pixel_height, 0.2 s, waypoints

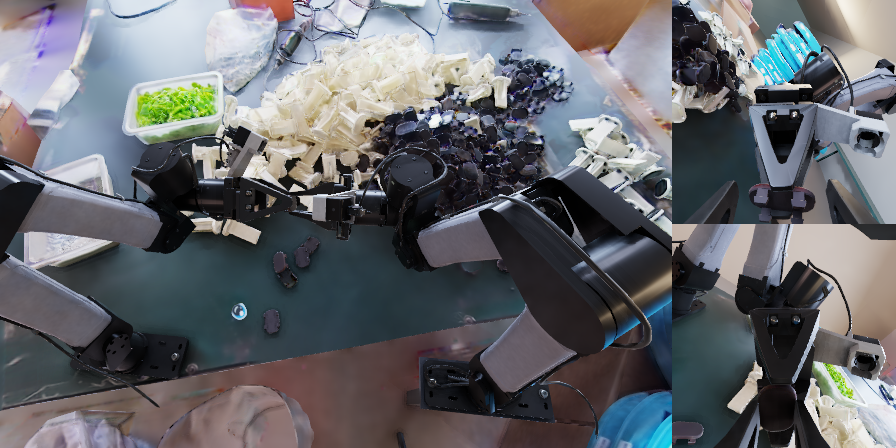R -81 458 293, -100 0 9, 7 -57 82, 27. L -96 456 298, 100 0 -9, -5 -81 -58, 64. Camera 632, -3 87 48, 100 4 0

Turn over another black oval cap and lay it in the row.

R298203175501501500490 L288200177501501499471
